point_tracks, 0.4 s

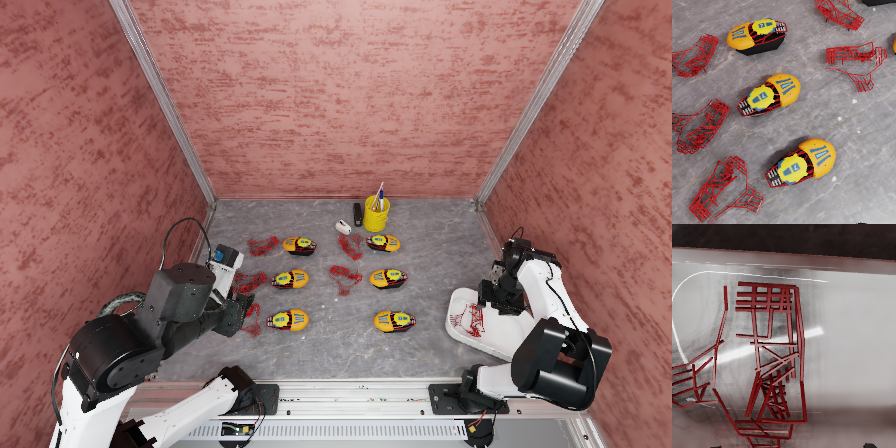R 442 243 807, 3 66 75, 94 23 -24, 56. L -195 142 564, 23 -7 97, 94 27 -21, 51. Camera 888, 1 -63 -77
0: (507.7, 288.0, 0.718)
1: (475.9, 304.7, 0.816)
2: (504.1, 312.6, 0.798)
10: (196.0, 318.7, 0.448)
11: (254.5, 300.5, 0.557)
12: (223.8, 289.1, 0.571)

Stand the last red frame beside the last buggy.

0: (507.9, 287.9, 0.717)
1: (475.9, 304.8, 0.815)
2: (504.2, 312.7, 0.797)
10: (197.1, 317.1, 0.449)
11: (255.7, 299.4, 0.558)
12: (224.5, 287.9, 0.573)
